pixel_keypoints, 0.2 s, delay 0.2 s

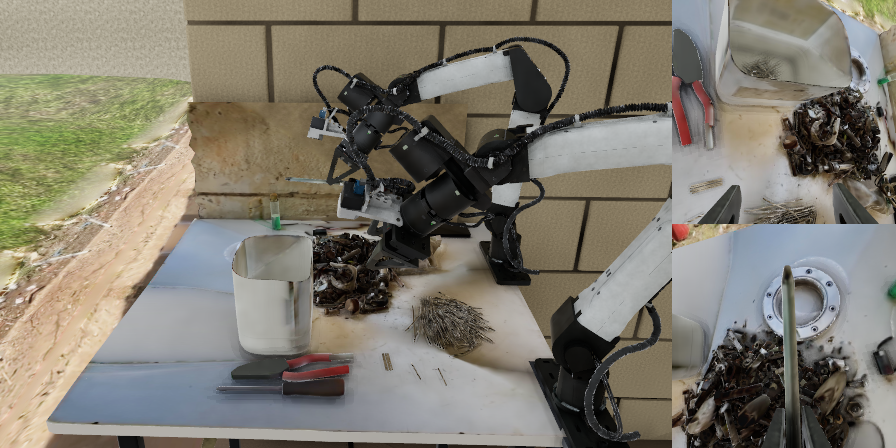R -9 -97 1196, -63 76 16, 7 -15 99, 11. L 59 35 844, -58 47 67, 6 -79 61, 59. Camera 546, 0 -92 -38

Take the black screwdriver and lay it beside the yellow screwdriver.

R534355463494417444495421436 L597465509550476517547539536
